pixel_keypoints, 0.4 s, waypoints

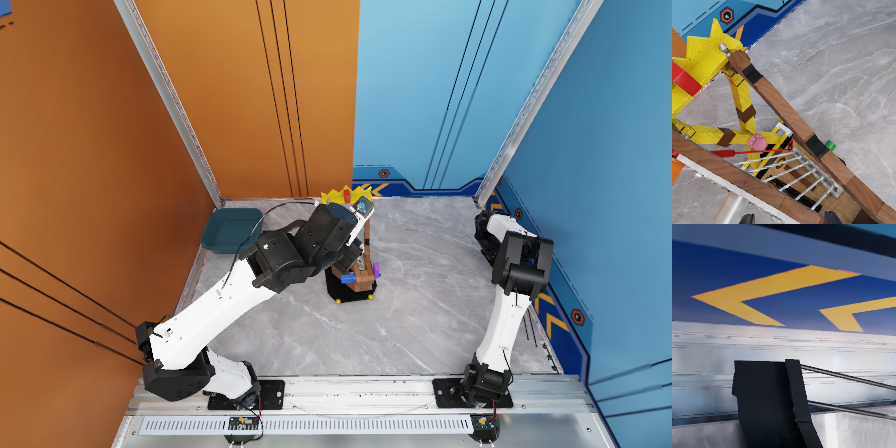R 591 165 949, 62 70 36, -6 50 -87, 48. L 32 31 629, 42 -15 90, 73 64 -23, 32. Camera 876, -1 -64 -76

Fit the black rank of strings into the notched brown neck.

R657538496666562501677584491 L490539500523532499505508502
